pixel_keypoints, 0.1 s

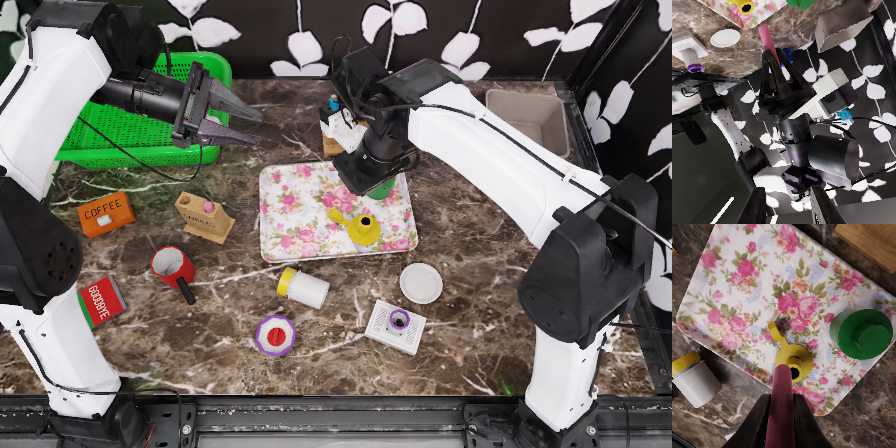R 37 -65 675, -20 32 92, 79 -50 35, 15. L -116 -132 557, 93 25 27, 24 -97 10, 31. Camera 719, 1 -45 -89

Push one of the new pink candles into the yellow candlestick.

R539399535527466530536457520 L324311500421327500410384499
